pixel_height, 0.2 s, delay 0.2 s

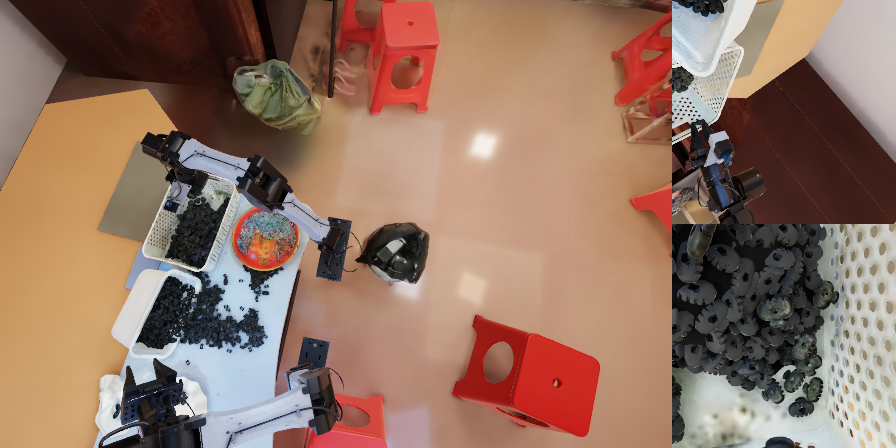R -452 983 401, -25 95 -16, -93 -20 30, 22. L -399 758 -81, -59 46 66, -74 -63 -22, 47. Camera 1115, 0 96 29, 100 0 0

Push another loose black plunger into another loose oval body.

R200196070511502485478 L143368358500500500501
